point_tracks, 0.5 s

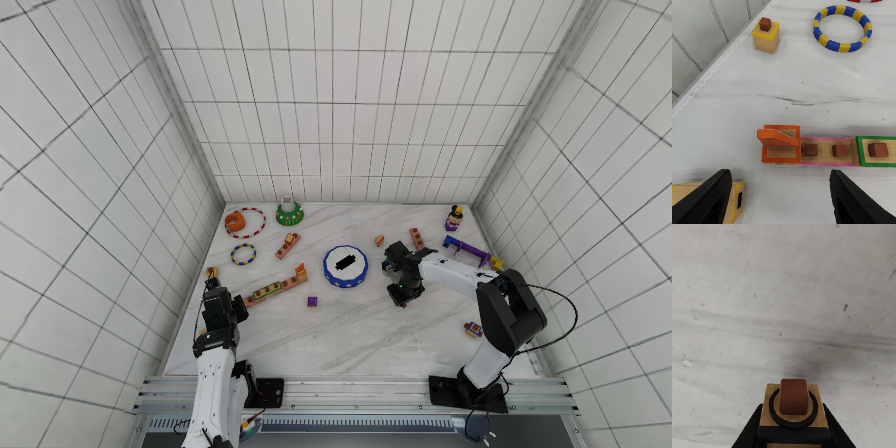R 214 253 901, -2 63 77, 88 -35 31, 31. L -335 254 832, -34 -4 94, 88 -36 31, 62. Camera 893, 0 -65 -76
0: (408.6, 283.2, 0.809)
1: (394.0, 303.3, 0.893)
2: (406.4, 296.7, 0.909)
10: (225.3, 321.5, 0.719)
11: (240.1, 300.8, 0.844)
12: (213.2, 313.1, 0.819)

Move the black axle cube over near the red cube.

0: (407.1, 287.2, 0.826)
1: (397.6, 305.7, 0.913)
2: (402.3, 303.0, 0.919)
10: (225.3, 321.5, 0.719)
11: (240.3, 300.8, 0.844)
12: (213.2, 313.2, 0.819)
